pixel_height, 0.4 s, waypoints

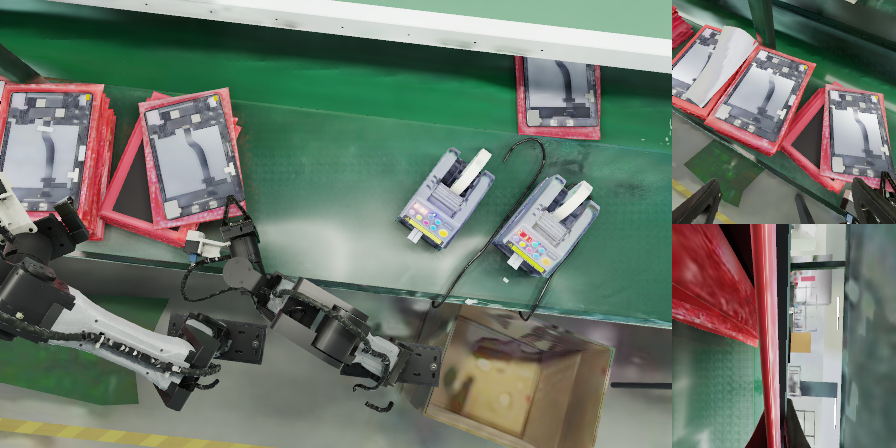R -213 1117 236, -29 10 95, 1 -99 11, 8. L -451 835 155, -27 71 66, 92 0 39, 93. Camera 1219, 0 99 17, 100 0 0

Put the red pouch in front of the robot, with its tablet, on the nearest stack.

R235205089499499498492 L040215384500499501500
